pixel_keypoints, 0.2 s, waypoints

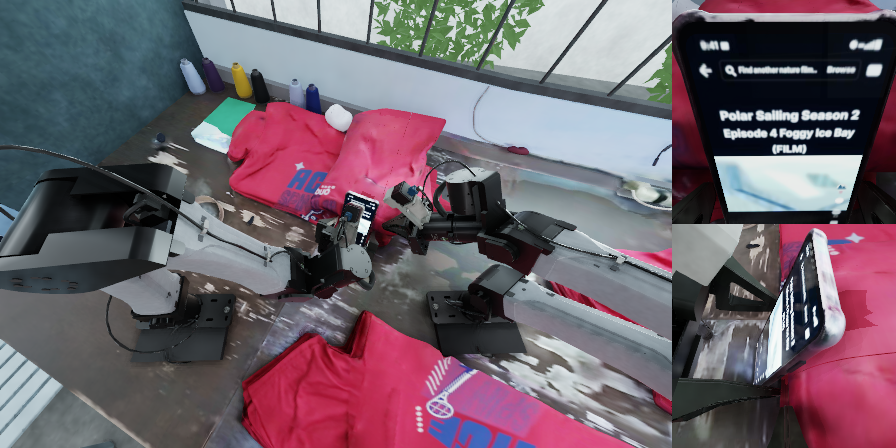R 116 6 519, -75 1 67, 40 -79 46, 0. L 43 10 555, 39 -55 74, 91 37 -20, 92. Camera 563, 1 -49 -87

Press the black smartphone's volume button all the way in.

R608497484549501485552490485 L498557506539520505497495505
